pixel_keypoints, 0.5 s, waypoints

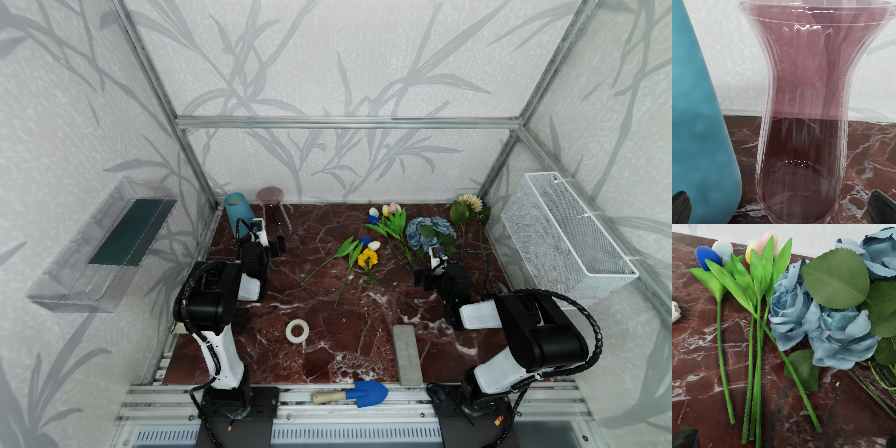R 316 138 930, -8 -43 90, 98 -18 0, 94. L -244 30 951, -7 -66 75, 100 -6 4, 95. Camera 882, 0 -64 -77

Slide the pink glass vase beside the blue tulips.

L429541510451499500417501500
